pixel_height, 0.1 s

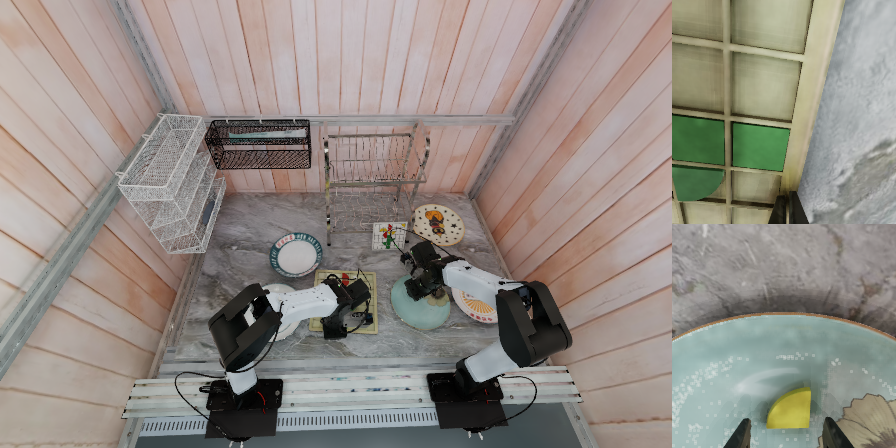R 277 866 397, -6 98 19, 90 -3 43, 39. L 0 873 271, -2 100 0, 9 0 -100, 2. Camera 892, 1 78 62, 100 -1 0

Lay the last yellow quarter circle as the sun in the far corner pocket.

R414293018497501499501 L334330010500500500499
